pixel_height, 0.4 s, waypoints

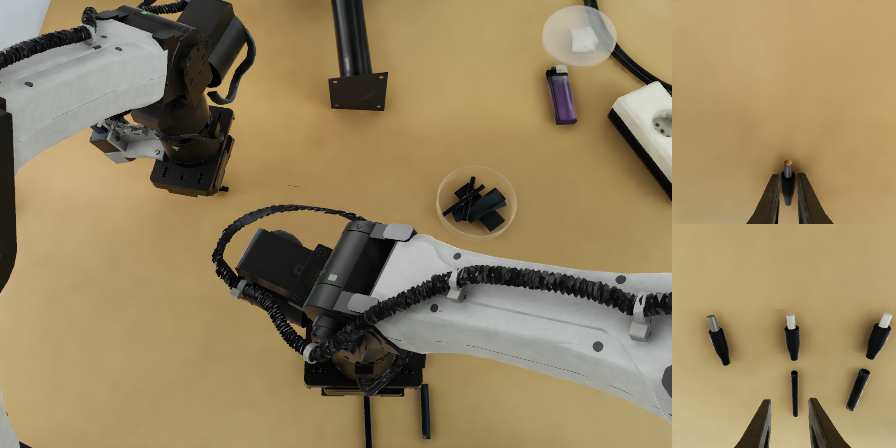R 16 667 123, 0 100 -9, 100 -1 -1, 27. L -161 698 356, 0 100 -1, 19 1 98, 13. Camera 711, -1 92 40, 100 1 0

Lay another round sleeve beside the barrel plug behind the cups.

R393313096517533499501 L208183013500500500489
